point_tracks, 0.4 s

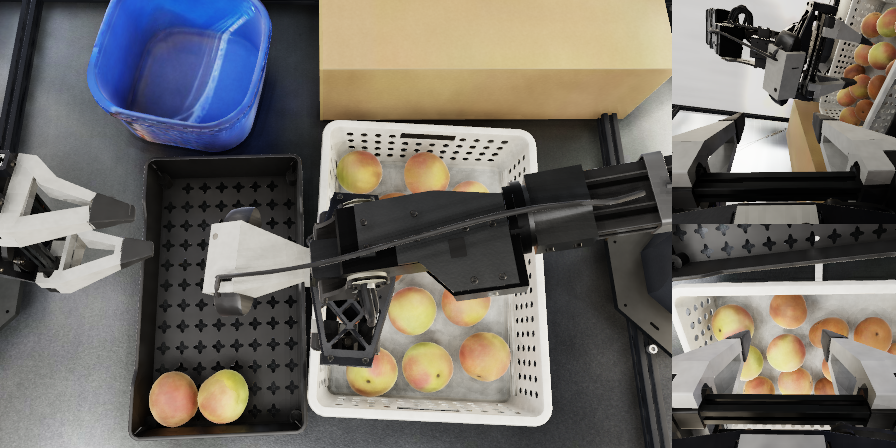R 8 72 570, -4 28 96, 6 -96 28, 61. L -164 8 436, 100 5 8, -9 44 90, 61. Camera 691, 2 -28 -96
0: (350.9, 270.8, 0.454)
1: (341.2, 333.3, 0.558)
2: (345.5, 255.8, 0.581)
10: (-28.6, 226.7, 0.427)
11: (141.4, 253.6, 0.472)
12: (116.2, 210.5, 0.400)

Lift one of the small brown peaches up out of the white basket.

0: (340.4, 280.5, 0.463)
1: (334.7, 340.5, 0.567)
2: (339.3, 263.9, 0.590)
10: (-22.1, 227.6, 0.431)
11: (146.1, 250.0, 0.480)
12: (121.8, 218.2, 0.404)
